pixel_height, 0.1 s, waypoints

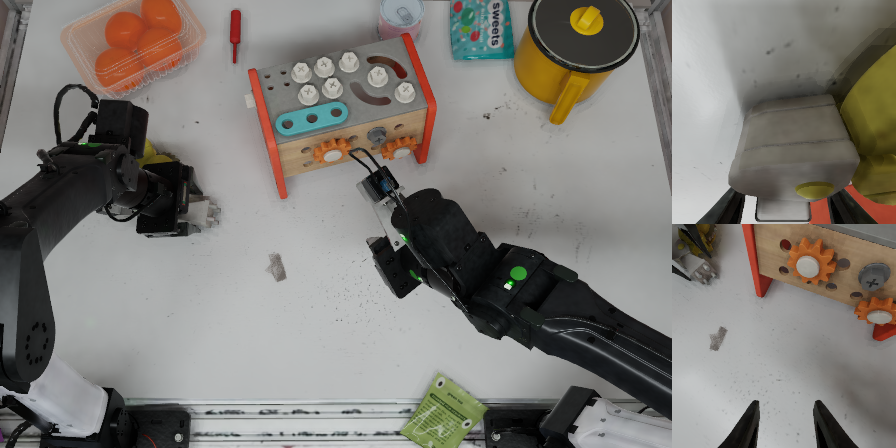R 71 727 236, -40 77 50, 79 1 62, 38. L -214 848 315, 37 92 11, 3 -13 99, 56. Camera 876, 1 94 33, 100 -1 0

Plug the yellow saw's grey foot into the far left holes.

R386233151500499500501 L194212028500500500496
